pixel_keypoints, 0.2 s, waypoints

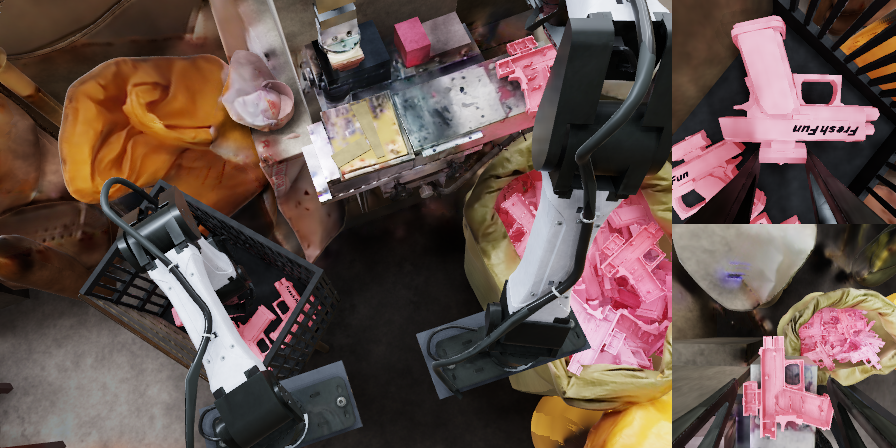R 345 -274 716, 51 15 85, 32 88 -35, 90. L -254 172 1124, -30 30 91, -14 -95 27, 44. Camera 694, -12 -32 -94

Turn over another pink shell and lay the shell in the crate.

R724156500715181501753268499 L394595503388592500389624504
